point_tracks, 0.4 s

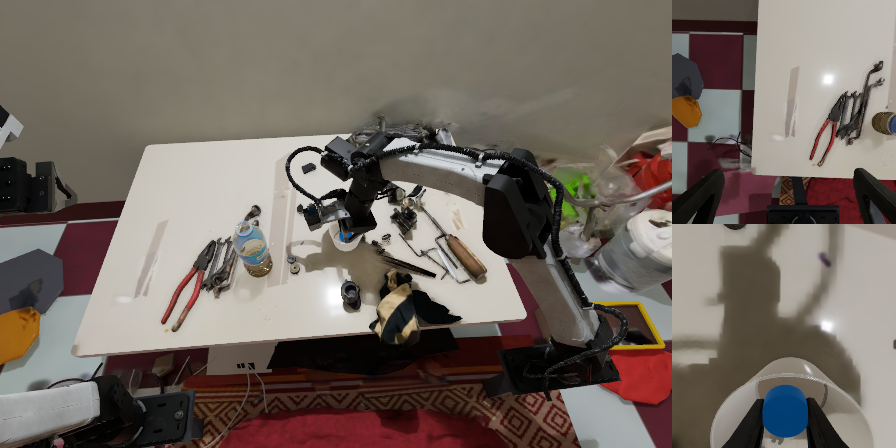R 23 23 773, -23 64 73, -29 -76 58, 29. L -442 -34 486, -5 12 99, 99 -10 6, 94. Camera 691, 0 -56 -83
0: (360.6, 198.0, 0.685)
1: (349.3, 242.3, 0.758)
2: (343.0, 226.0, 0.787)
10: (-57.7, 179.5, 0.367)
11: (75.3, 196.9, 0.489)
12: (-6.2, 204.2, 0.482)

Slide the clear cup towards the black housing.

0: (360.7, 197.8, 0.678)
1: (347.7, 239.9, 0.757)
2: (342.0, 225.0, 0.780)
